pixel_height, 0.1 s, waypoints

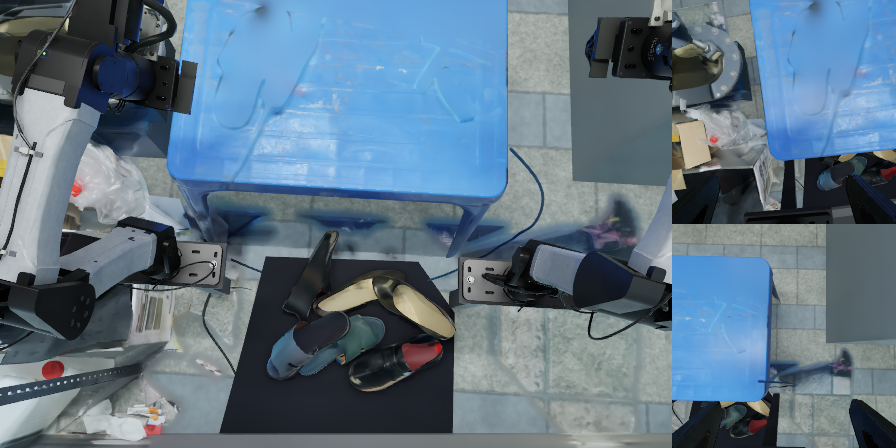R 375 643 358, 2 87 49, 100 0 -3, 92. L -254 724 352, 2 92 39, 98 6 -19, 92. Camera 1455, 0 98 20, 100 0 0

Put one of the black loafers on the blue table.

L170092711505492499500
